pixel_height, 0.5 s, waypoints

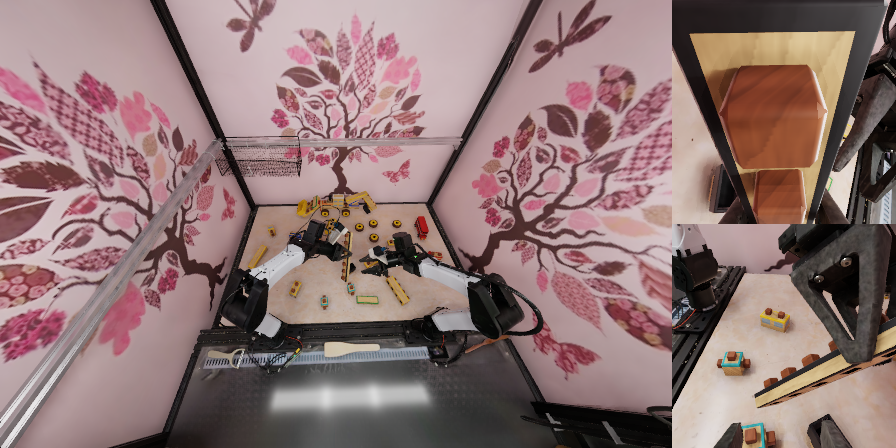R 117 707 365, -95 30 -7, -8 -2 100, 43. L 48 693 422, 84 52 14, 44 -53 -73, 31. Camera 871, 0 77 64, 100 0 0

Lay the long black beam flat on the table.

R365263167498506498499 L338267095420442543469
